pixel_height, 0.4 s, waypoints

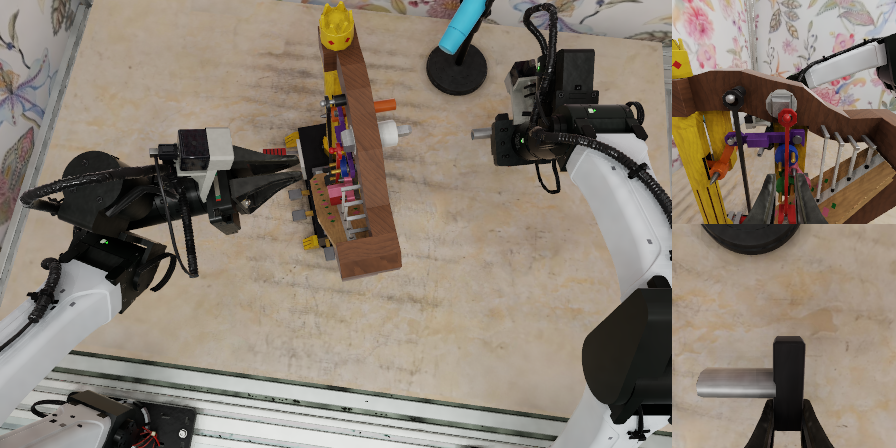R 276 698 316, -2 93 36, 99 -1 10, 18. L -54 478 187, 98 -6 20, 20 0 -98, 14. Camera 764, -1 97 25, 100 1 0

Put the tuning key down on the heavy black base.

R504118136548498498482 L291169286500500500499
